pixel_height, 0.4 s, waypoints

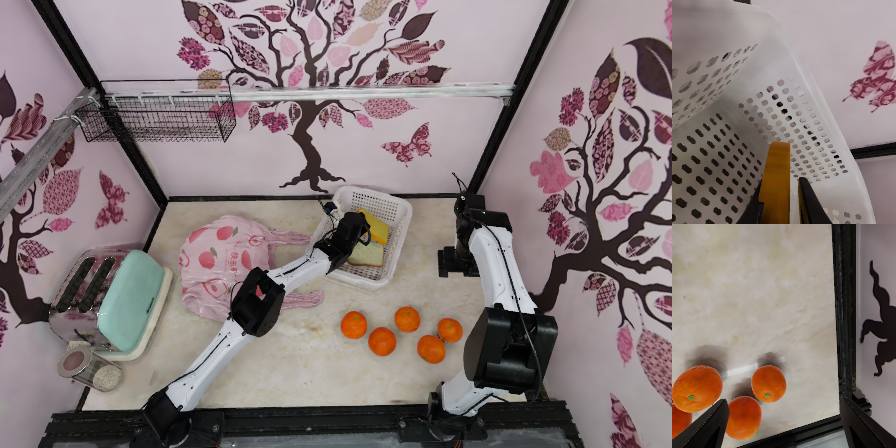R 319 727 430, 21 97 11, 97 -19 -14, 82. L 72 826 703, 31 33 89, 60 -80 9, 23. Camera 913, 0 77 63, 100 1 0

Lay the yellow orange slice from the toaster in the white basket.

R463274186500500500501 L358220079498499503544
